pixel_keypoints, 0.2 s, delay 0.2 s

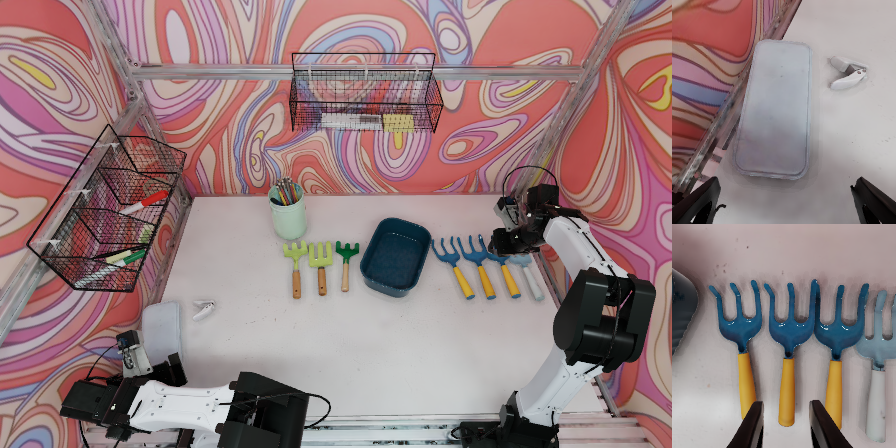R 430 62 937, -10 27 96, 99 -4 12, 33. L -398 316 777, -24 -7 97, 93 -28 22, 95. Camera 899, 0 -64 -77

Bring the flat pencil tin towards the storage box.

R688518500650535499671534501 L294771477342706479284732482
